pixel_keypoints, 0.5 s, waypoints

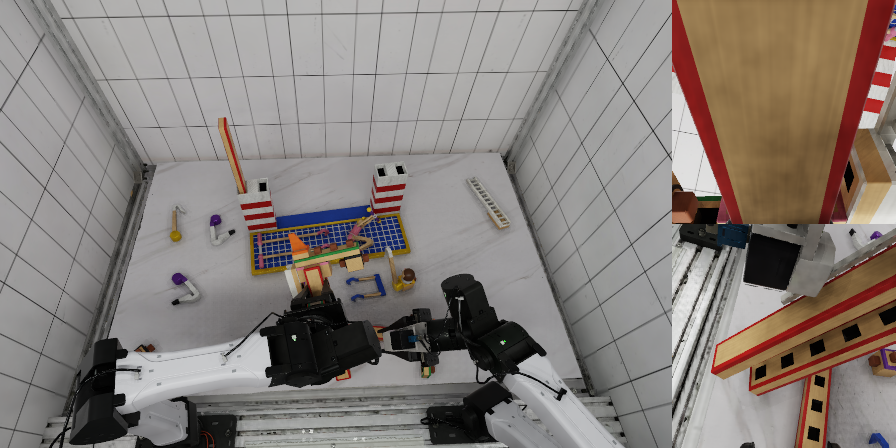R 97 228 769, -85 24 47, -11 -95 28, 33. L -37 124 754, -3 -51 86, -97 23 10, 31. Camera 933, 0 -55 -83

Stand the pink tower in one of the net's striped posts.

R605642531545674495544640513 L479667499475598496485594500
